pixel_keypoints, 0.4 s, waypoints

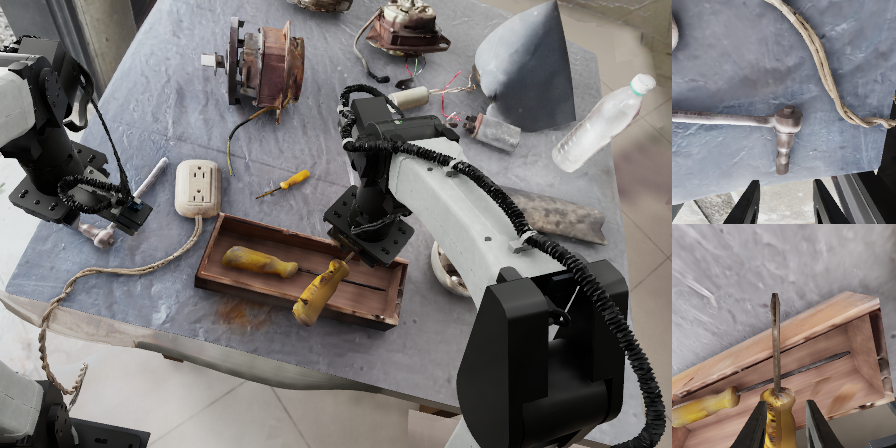R 28 40 704, -16 48 86, 78 60 -19, 28. L -346 -17 675, -17 46 87, -34 80 -49, 38. Camera 717, 17 -46 -87

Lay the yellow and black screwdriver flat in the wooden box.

R534488535504533530526559533
